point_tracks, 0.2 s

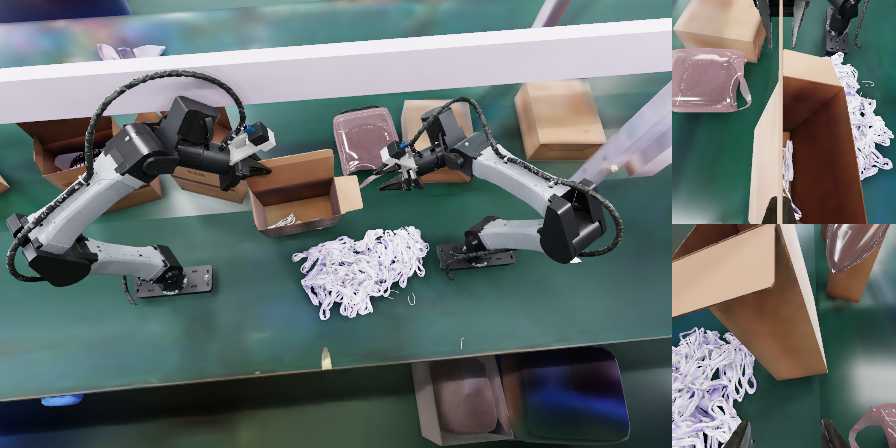R 108 -106 965, -87 34 35, -19 -90 40, 40. L -144 -110 819, 75 11 66, 20 90 -38, 2. Camera 1048, -1 -39 -92
0: (428.4, 160.2, 0.923)
1: (383.8, 190.8, 0.953)
2: (377.9, 169.5, 0.976)
10: (209.5, 156.9, 0.740)
11: (266.2, 174.6, 0.815)
12: (264.7, 165.4, 0.824)

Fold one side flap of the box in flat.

0: (428.4, 160.2, 0.923)
1: (383.8, 190.9, 0.953)
2: (377.9, 169.4, 0.977)
10: (211.1, 161.3, 0.753)
11: (267.1, 177.6, 0.827)
12: (265.9, 169.4, 0.834)
